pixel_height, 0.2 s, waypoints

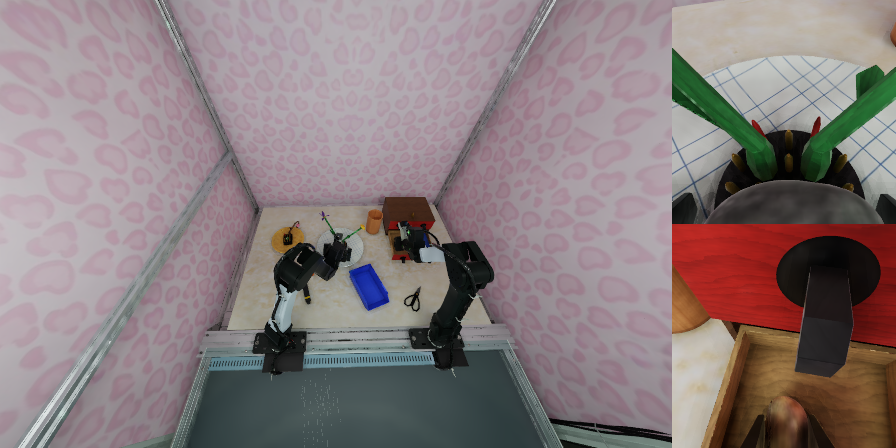R 327 846 602, -14 62 77, 99 1 17, 23. L 13 860 564, 19 48 86, 98 2 -22, 94. Camera 887, 0 77 64, 100 1 0

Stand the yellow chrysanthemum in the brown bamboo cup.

R398239041500500500495 L340246028503501498500
